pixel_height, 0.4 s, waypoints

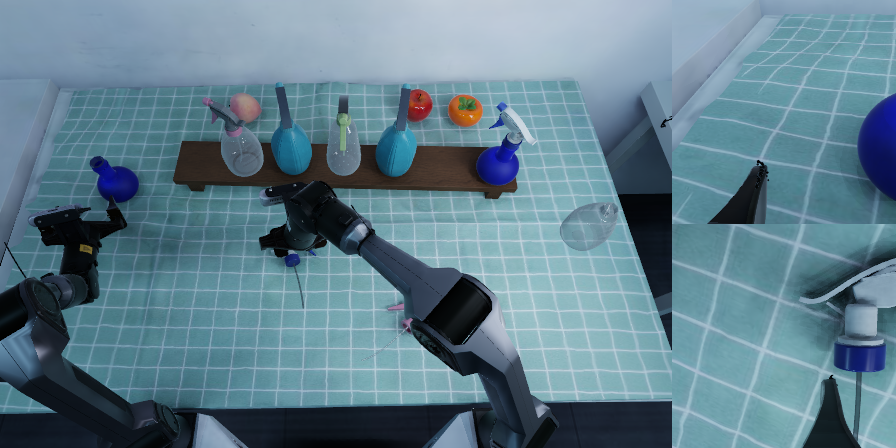R -94 763 312, -22 97 8, 94 18 30, 46. L -542 774 407, -33 29 90, 94 12 31, 98. Camera 857, -2 90 43, 100 2 0

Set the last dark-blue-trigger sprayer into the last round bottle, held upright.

R295246093501500500499 L101208070509509493501
